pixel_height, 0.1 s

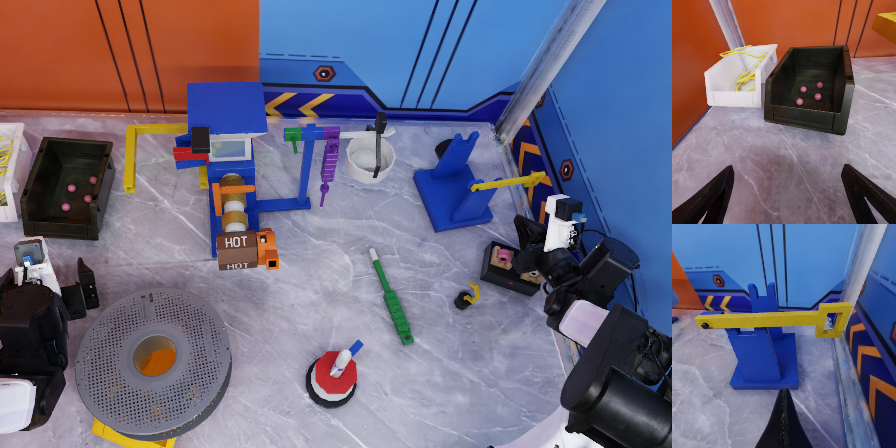R 438 729 466, -29 27 92, 96 5 28, 0. L -355 779 341, -34 38 86, 94 13 32, 94. Camera 847, 12 85 51, 99 -14 0

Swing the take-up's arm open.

R523210124506503500500 L047271068
